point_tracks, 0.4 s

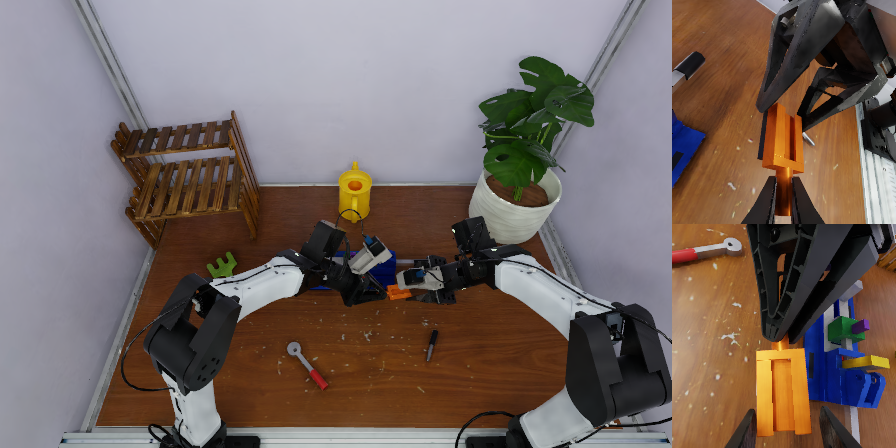R 165 146 847, -72 33 61, -13 -93 35, 44. L 99 153 838, 86 37 35, 19 41 -89, 12. Camera 882, -1 -63 -78
0: (458.1, 275.5, 0.774)
1: (412.2, 303.0, 0.836)
2: (406.6, 274.9, 0.859)
10: (334.1, 275.8, 0.796)
11: (382.8, 297.0, 0.824)
12: (378.5, 288.9, 0.852)

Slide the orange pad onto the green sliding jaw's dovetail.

0: (479.7, 269.8, 0.754)
1: (426.8, 293.5, 0.815)
2: (425.5, 265.4, 0.842)
10: (333.4, 286.1, 0.779)
11: (376.2, 297.4, 0.843)
12: (371.8, 291.6, 0.858)
